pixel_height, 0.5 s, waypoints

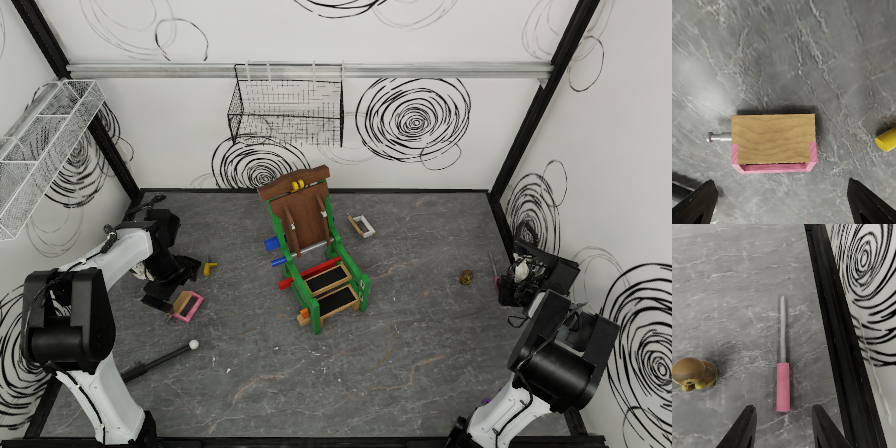R 441 835 504, 4 69 72, 100 1 -6, 38. L -370 836 470, 1 100 3, 36 -3 93, 92. Camera 897, 1 77 64, 100 -1 0

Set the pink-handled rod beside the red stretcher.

R506290042493500500501 L180296057497499502501
